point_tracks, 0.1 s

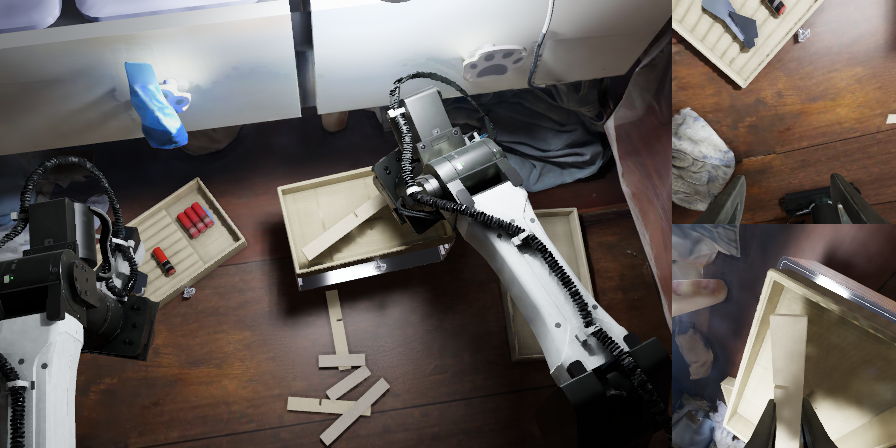R 77 -43 867, -24 2 97, 56 82 12, 18. L -260 136 786, 0 33 94, 99 11 -4, 60. Camera 967, 0 -32 -95
0: (426.1, 185.0, 0.751)
1: (385.3, 180.9, 0.865)
2: (400.7, 203.9, 0.869)
10: (87.9, 315.4, 0.672)
11: (155.7, 338.4, 0.784)
12: (92.2, 330.8, 0.787)

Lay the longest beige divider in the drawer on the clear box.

0: (420.7, 187.4, 0.762)
1: (382.9, 186.4, 0.877)
2: (395.7, 205.3, 0.880)
10: (88.0, 315.2, 0.672)
11: (156.1, 338.2, 0.784)
12: (91.9, 330.5, 0.787)
